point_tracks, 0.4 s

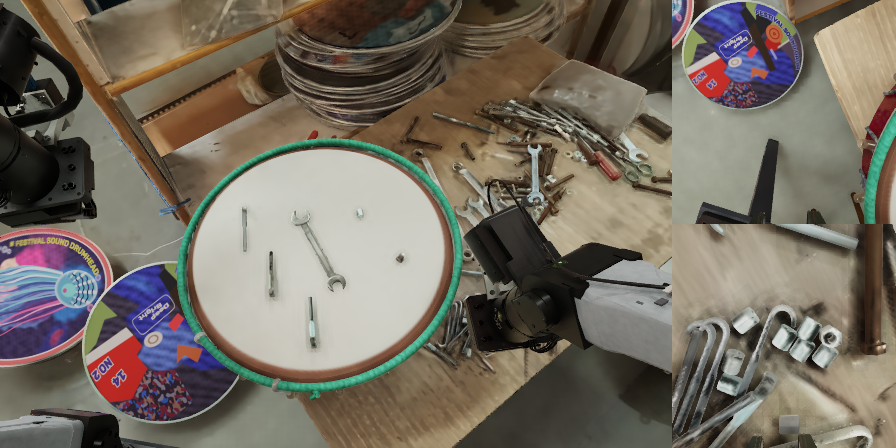R 212 140 635, 3 34 94, 99 -14 2, 17. L -282 -15 519, 3 33 94, 98 -19 4, 21. Camera 655, -8 -54 -84
0: (523.9, 313.5, 0.522)
1: (479.9, 329.9, 0.635)
2: (507.2, 325.9, 0.635)
10: (4.5, 160.3, 0.406)
11: (98.1, 207.1, 0.520)
12: (61.0, 214.1, 0.518)

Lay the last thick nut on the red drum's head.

0: (520.6, 316.0, 0.535)
1: (478.1, 332.2, 0.647)
2: (505.5, 328.1, 0.648)
10: (4.6, 160.3, 0.406)
11: (97.8, 207.2, 0.520)
12: (61.0, 214.2, 0.518)
